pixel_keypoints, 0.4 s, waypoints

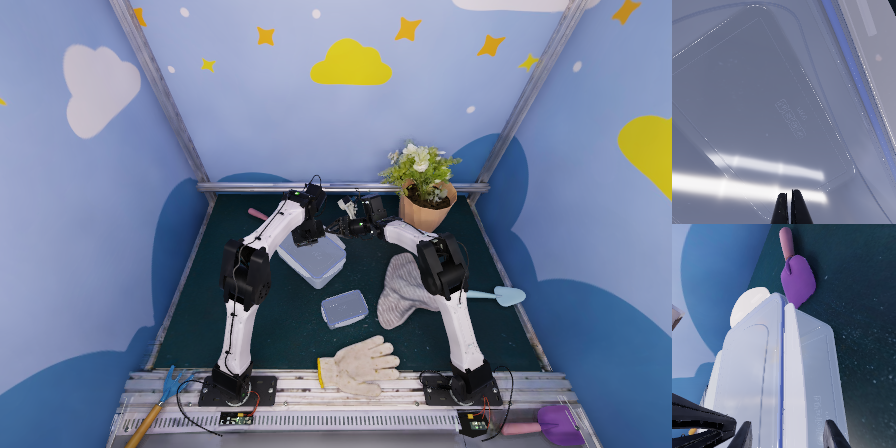R -20 24 988, -91 15 38, 40 19 90, 36. L -85 68 942, 5 51 86, 96 -26 11, 0. Camera 876, 1 -64 -77

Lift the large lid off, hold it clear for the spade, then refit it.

R526503498493508516496510483 L471511521476539513471541512
